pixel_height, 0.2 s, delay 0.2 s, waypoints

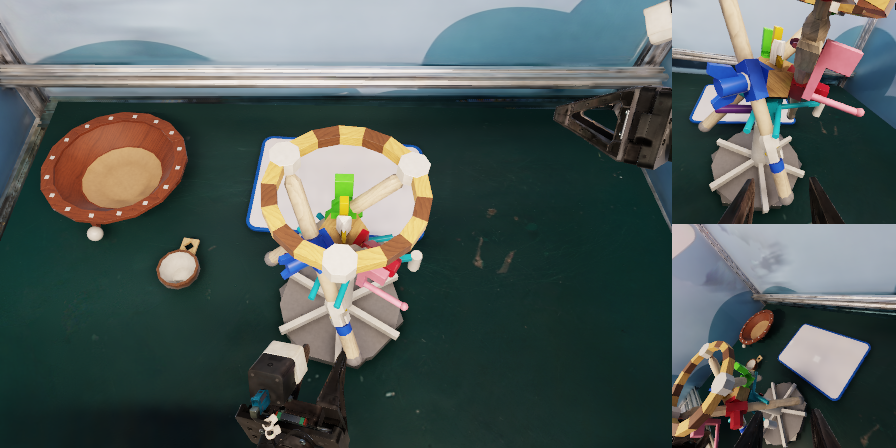R 248 357 368, -74 36 57, 67 49 56, 31. L -11 521 163, 30 16 94, 94 -22 -26, 41. Camera 703, 1 84 54, 100 -1 0

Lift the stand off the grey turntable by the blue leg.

R575115345500500500501 L321362156489492476501
